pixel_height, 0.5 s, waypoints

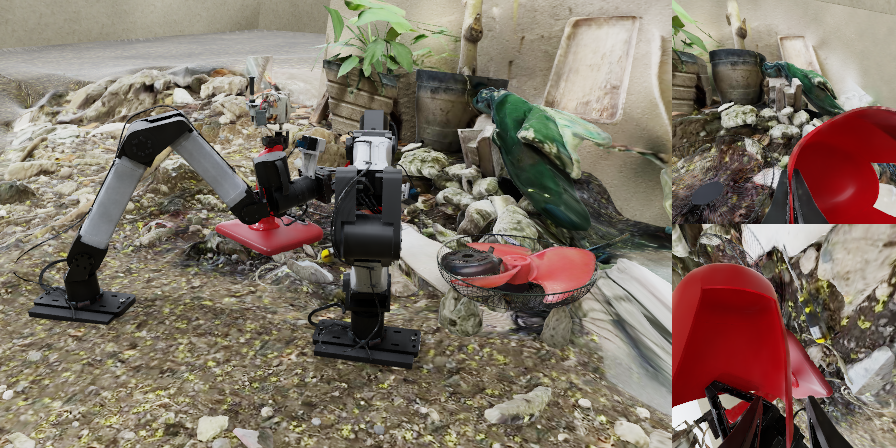R 46 428 1096, -14 68 72, -19 70 -69, 37. L 17 401 1193, 80 -14 59, 59 -3 -81, 5. Camera 622, 0 41 91, 100 0 0

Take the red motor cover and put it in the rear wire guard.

R356202185500500500463 L343173221500500500495
